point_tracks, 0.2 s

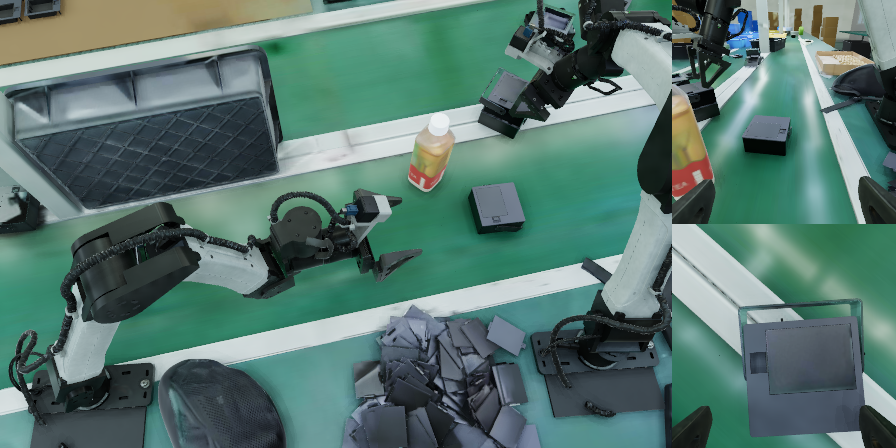R 364 -246 974, -38 14 92, 59 -72 36, 94. L 112 5 833, 96 -23 14, 27 86 -43, 93. Camera 884, -2 -43 -90
0: (577.9, 68.7, 0.865)
1: (513.1, 114.5, 0.954)
2: (540.3, 76.6, 0.995)
10: (333.5, 244.2, 0.817)
11: (415.9, 257.7, 0.809)
12: (393.5, 197.7, 0.858)

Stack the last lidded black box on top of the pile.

0: (579.2, 78.9, 0.818)
1: (509.1, 117.0, 0.917)
2: (549.5, 83.1, 0.948)
10: (333.5, 244.2, 0.817)
11: (416.1, 258.0, 0.809)
12: (393.4, 197.5, 0.858)
